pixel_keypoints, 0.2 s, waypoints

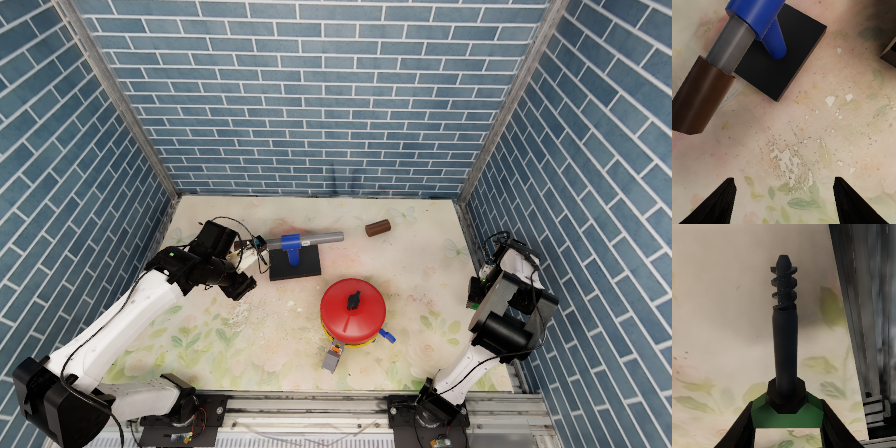R 415 244 888, -6 69 72, 93 30 -21, 43. L -239 136 786, 20 24 95, 69 66 -31, 69. Camera 899, 2 -62 -78

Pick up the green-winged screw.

R654585505633617500640620511 L392580497427582514402558494
